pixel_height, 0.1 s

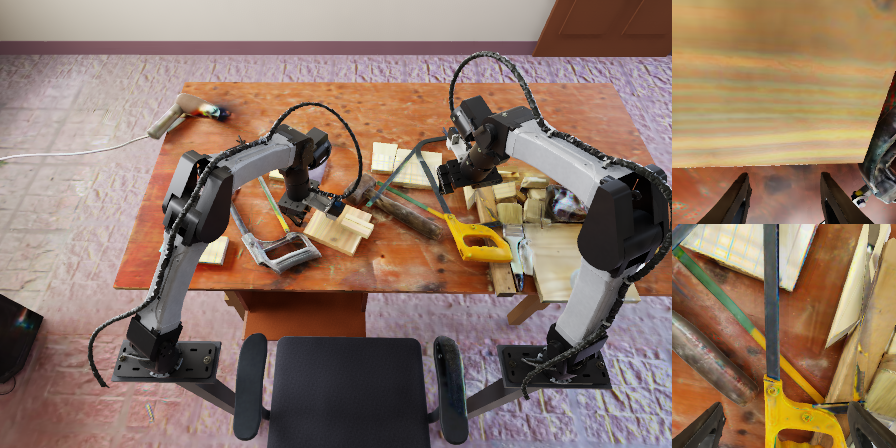R 278 735 560, -4 98 21, 97 0 22, 85. L -94 839 553, 2 100 -8, -39 -7 -92, 49. Camera 858, -1 85 53, 100 1 0

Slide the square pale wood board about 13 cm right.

R460188123500500500499 L306214024503501496499
